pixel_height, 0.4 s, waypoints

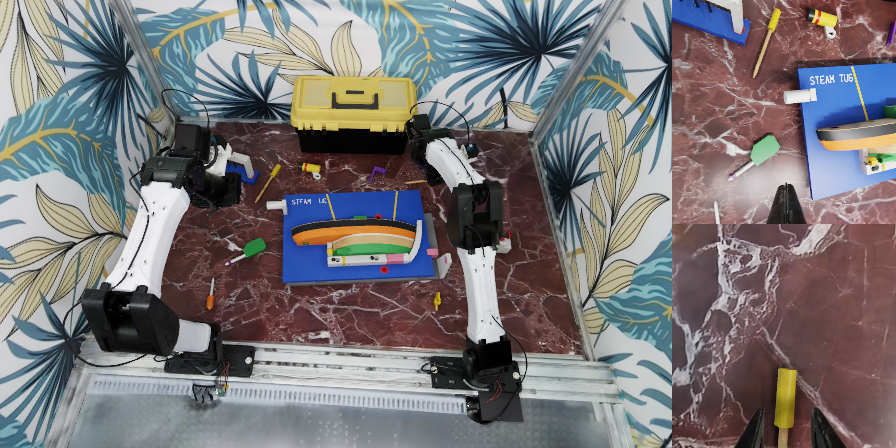R 317 937 703, 52 81 27, 22 18 -96, 29. L -221 754 504, 25 88 41, 97 -24 -7, 0. Camera 979, 1 87 50, 100 -1 0

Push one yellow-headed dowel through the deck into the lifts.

R446177026498499499499
